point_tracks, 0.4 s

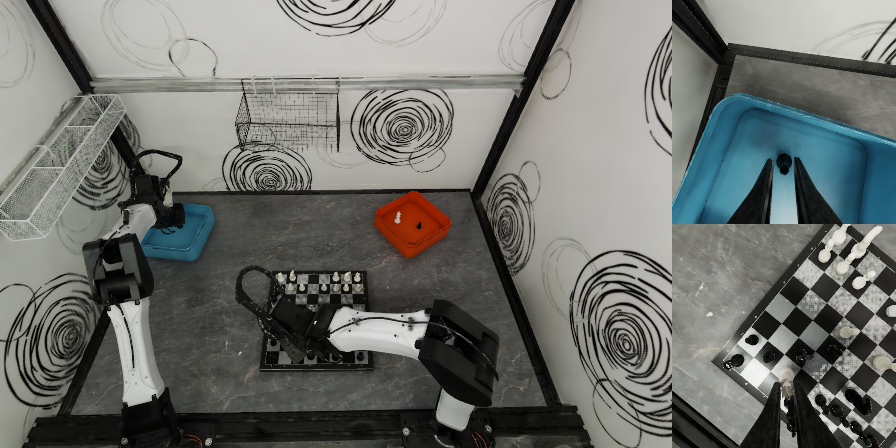R -91 277 841, -28 33 90, 76 -49 42, 13. L -517 -19 1119, -11 7 99, 98 -14 12, 22. Camera 896, 0 -64 -77
0: (309.1, 336.6, 0.733)
1: (293.0, 342.7, 0.834)
2: (303.9, 334.2, 0.848)
10: (161.0, 214.4, 1.000)
11: (182.4, 217.2, 1.121)
12: (169.0, 219.0, 1.116)

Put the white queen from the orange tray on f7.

0: (308.0, 337.4, 0.741)
1: (293.2, 343.2, 0.843)
2: (302.7, 335.7, 0.855)
10: (162.9, 217.8, 1.009)
11: (183.7, 220.9, 1.131)
12: (170.8, 222.6, 1.126)
